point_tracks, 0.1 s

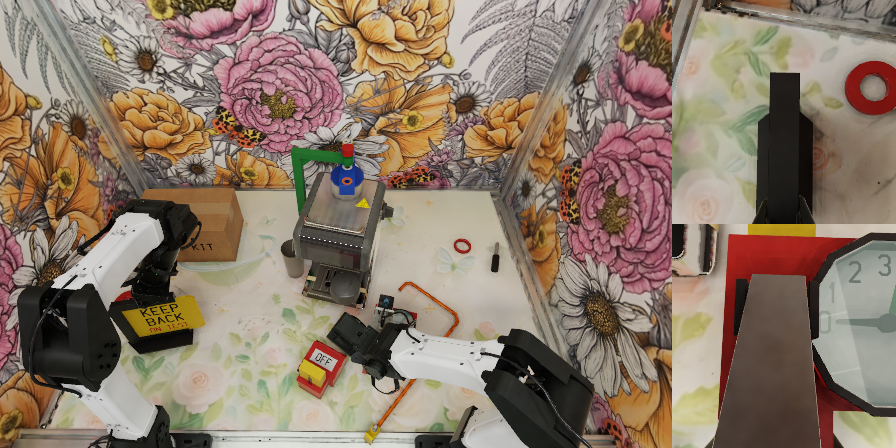R 94 278 857, 11 18 98, 97 20 -14, 44. L -408 162 798, -49 70 52, -23 -68 70, 14. Camera 883, -1 -64 -77
0: (377.4, 354.3, 0.740)
1: (363.6, 342.5, 0.862)
2: (391.4, 349.4, 0.853)
10: (157.2, 264.1, 0.736)
11: (144.9, 294.0, 0.810)
12: (142.8, 307.3, 0.786)

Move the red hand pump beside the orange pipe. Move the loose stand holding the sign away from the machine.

0: (377.5, 358.0, 0.753)
1: (374.0, 348.8, 0.872)
2: (382.5, 350.9, 0.868)
10: (160.8, 264.4, 0.750)
11: (150.4, 293.2, 0.827)
12: (149.5, 301.2, 0.814)
